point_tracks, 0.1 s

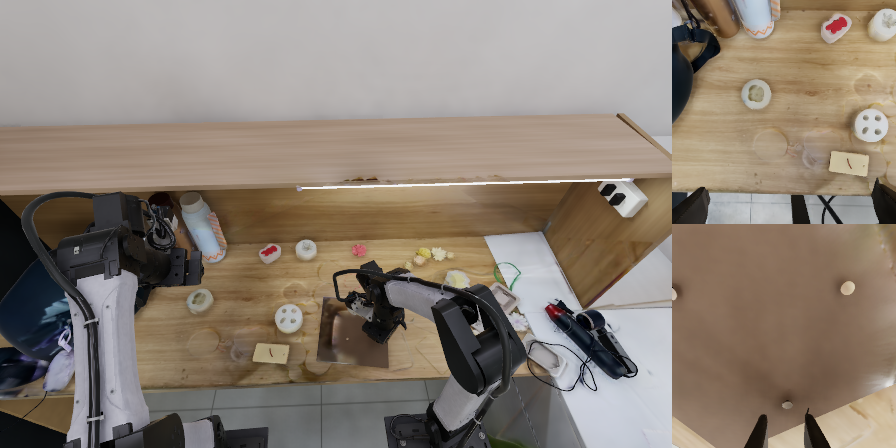R 119 301 866, 1 69 72, 62 -57 54, 19. L -323 97 651, -4 23 97, 100 -5 6, 92. Camera 864, 0 -69 -72
0: (384.7, 314.2, 0.779)
1: (376.1, 341.7, 0.855)
2: (384.0, 330.7, 0.876)
10: (144.4, 265.8, 0.534)
11: (204.4, 270.3, 0.654)
12: (147.7, 273.7, 0.648)

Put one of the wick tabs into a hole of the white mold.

0: (384.7, 315.0, 0.784)
1: (376.3, 342.2, 0.860)
2: (384.0, 331.5, 0.881)
